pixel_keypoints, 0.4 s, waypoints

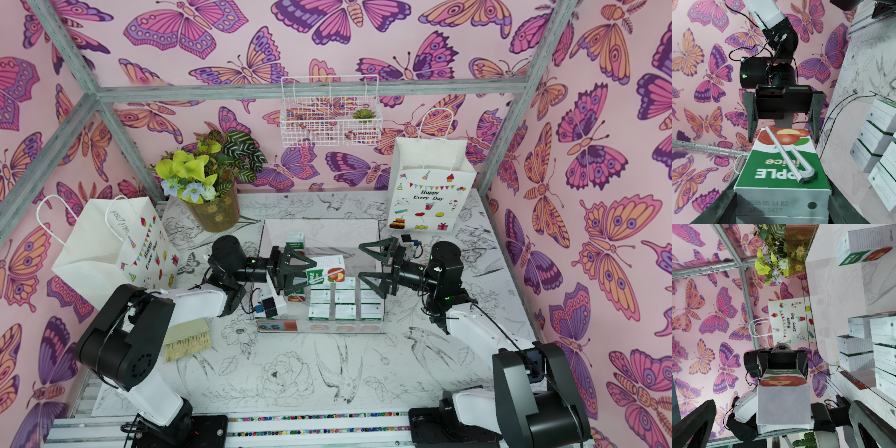R 64 87 807, -93 -23 30, 3 75 66, 92. L -54 108 787, 100 4 -7, 2 74 67, 49. Camera 919, -1 -62 -78

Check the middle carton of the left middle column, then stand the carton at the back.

R571581496520536501519580493 L424568500477585496475559505
